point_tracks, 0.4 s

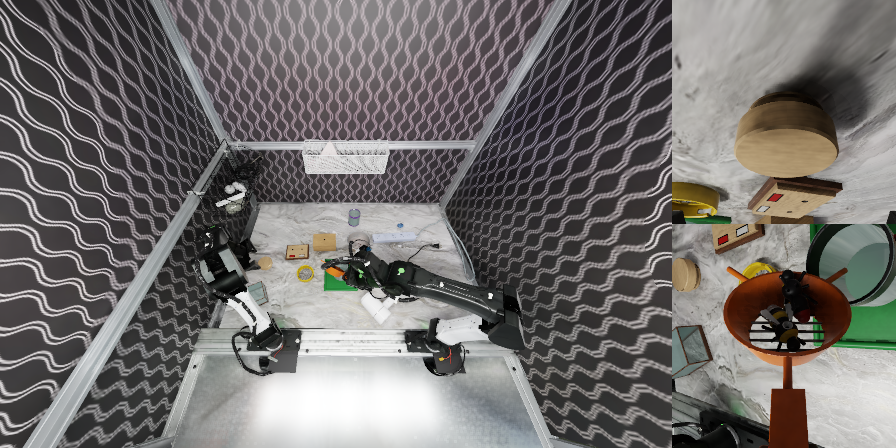R 39 196 724, -54 21 81, 80 41 43, 16. L -366 159 905, 39 43 81, -41 -71 57, 92. Camera 887, -1 -63 -78
0: (369.1, 278.0, 0.627)
1: (342.9, 276.2, 0.716)
2: (350.5, 279.1, 0.732)
10: (234.7, 250.3, 0.808)
11: (253.7, 249.3, 0.937)
12: (258.1, 269.2, 0.873)

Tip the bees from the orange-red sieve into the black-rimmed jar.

0: (370.5, 278.0, 0.624)
1: (344.6, 276.4, 0.715)
2: (350.8, 278.7, 0.727)
10: (234.7, 250.3, 0.808)
11: (253.7, 249.2, 0.938)
12: (258.1, 269.2, 0.873)
